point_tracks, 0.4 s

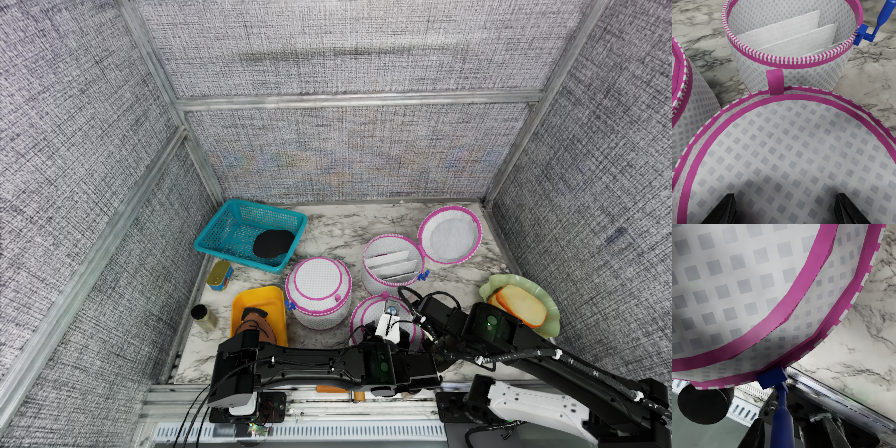R 244 315 688, -4 53 84, 86 -42 31, 28. L 126 268 718, 17 -20 97, 98 14 -14, 56. Camera 903, -2 -64 -77
0: (454.1, 343.2, 0.587)
1: (427.3, 357.0, 0.681)
2: (441.9, 346.1, 0.696)
10: (385.0, 359.0, 0.603)
11: (399.8, 330.9, 0.713)
12: (370.4, 325.1, 0.724)

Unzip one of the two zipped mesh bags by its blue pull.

0: (452.2, 341.7, 0.589)
1: (428.8, 352.2, 0.688)
2: (434.8, 347.7, 0.694)
10: (379.1, 366.7, 0.612)
11: (393.8, 339.3, 0.724)
12: (365.0, 333.1, 0.733)
